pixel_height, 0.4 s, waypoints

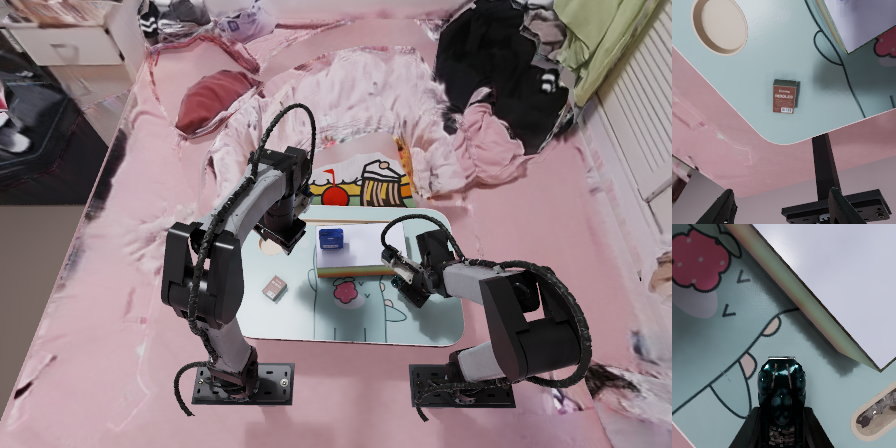R 153 918 340, -28 93 25, 65 0 76, 28. L -148 780 393, -16 98 -11, 83 8 -55, 60. Camera 995, -2 87 49, 100 2 0

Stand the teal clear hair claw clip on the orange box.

R393271103497457502494 L272251181483506504499
